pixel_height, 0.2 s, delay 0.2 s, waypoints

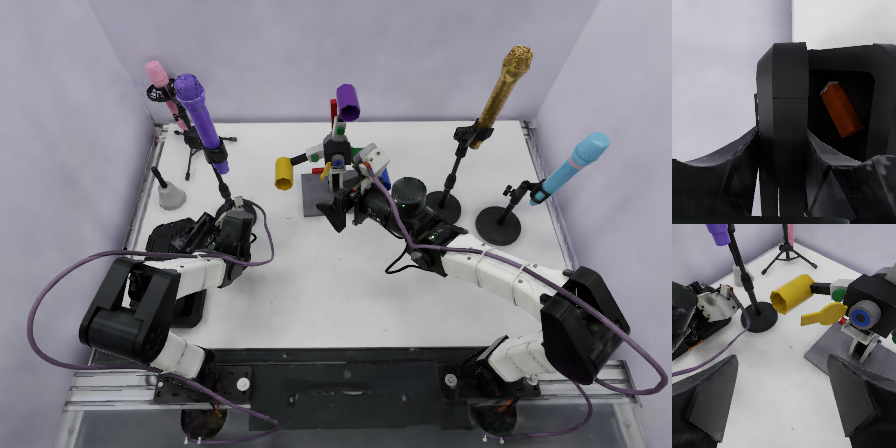R -11 688 482, -77 12 63, 64 11 76, 80. L -369 847 454, -73 36 57, 44 90 -1, 37. Camera 948, -1 86 51, 100 1 0

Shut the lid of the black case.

R334194260499500500499 L187248088501499514463
